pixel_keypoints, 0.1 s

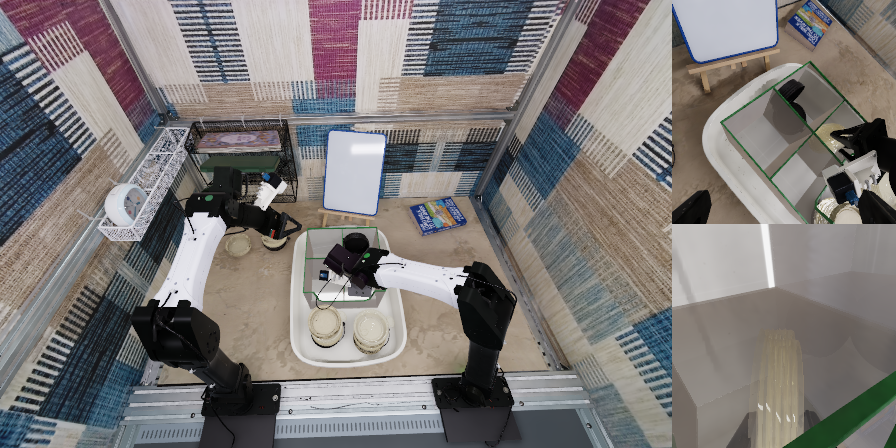R 75 168 880, 7 19 98, 7 -98 18, 24. L -133 -6 774, 68 11 72, 67 29 -68, 92. Camera 891, -2 -64 -77

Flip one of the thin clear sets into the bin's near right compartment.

R523584530523592527522577524 L411488500464507496439487503
